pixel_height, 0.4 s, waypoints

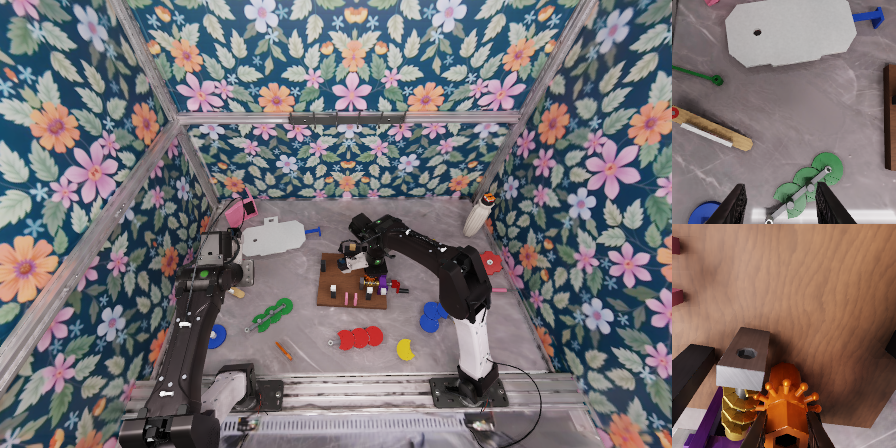R 120 811 459, 0 100 4, -10 -4 99, 23. L -258 671 386, -2 82 57, 100 0 2, 45. Camera 883, 0 77 64, 100 0 0

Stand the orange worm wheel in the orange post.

R372272072500500500515 L243271212500500500501
